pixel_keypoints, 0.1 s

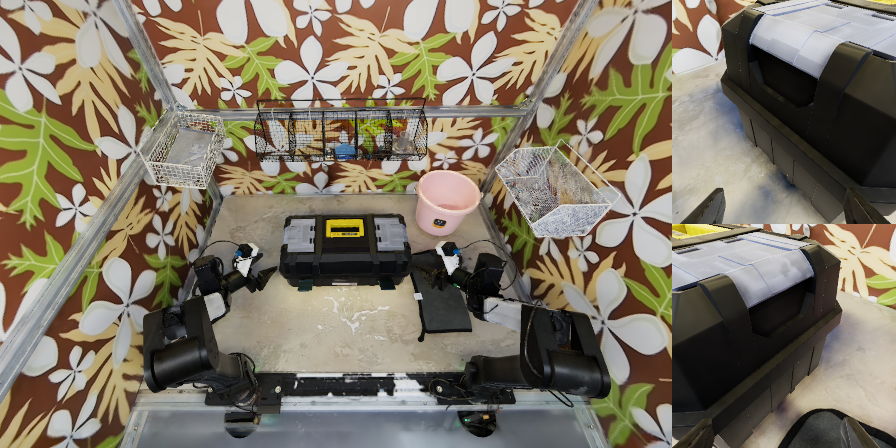R 284 117 860, -64 -35 69, 74 -53 42, 69. L -221 124 869, 65 -37 66, 74 51 -45, 69. Camera 874, -2 -62 -78

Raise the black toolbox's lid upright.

R625584501583564510593550491 L398587500437565511426551490
